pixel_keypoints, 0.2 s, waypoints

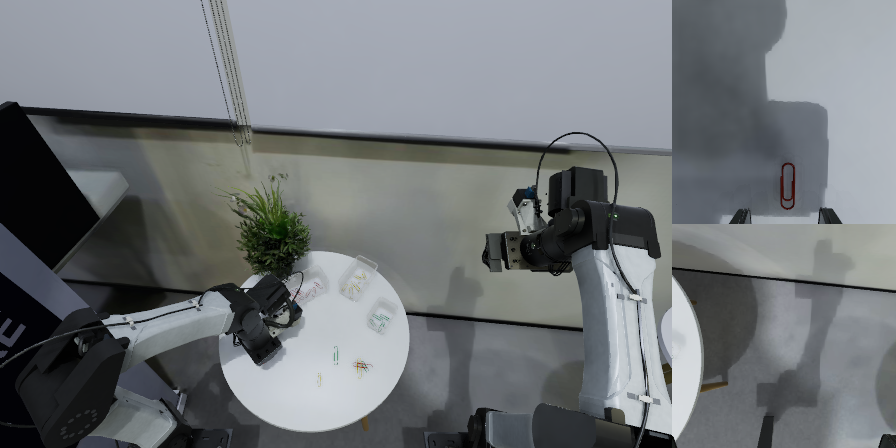R 340 67 629, 1 26 97, 100 1 -1, 92. L -166 305 770, 7 65 76, 66 54 -52, 32. Camera 806, 1 -70 -72

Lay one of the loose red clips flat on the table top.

R711534500 L421666524437709519426685518
